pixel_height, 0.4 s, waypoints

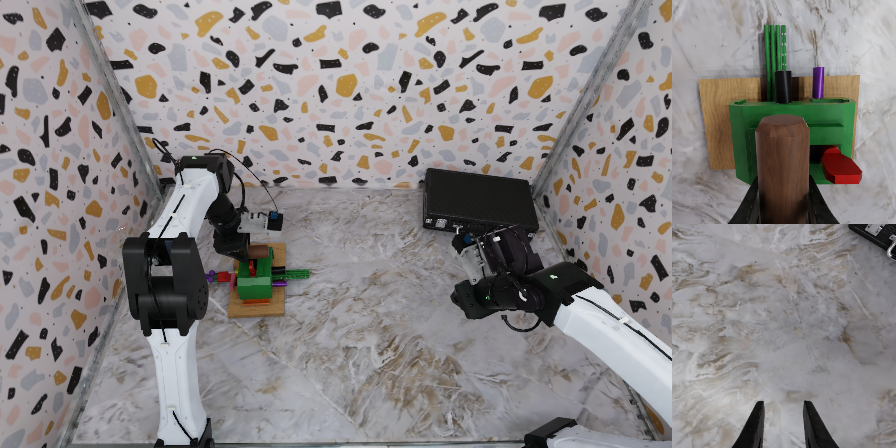R 268 674 417, -21 85 48, 91 -1 41, 28. L -188 730 554, 27 96 0, 6 -2 -100, 30. Camera 848, 2 75 66, 100 -3 0

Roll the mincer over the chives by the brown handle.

R462294174500500500501 L245249121502500499470
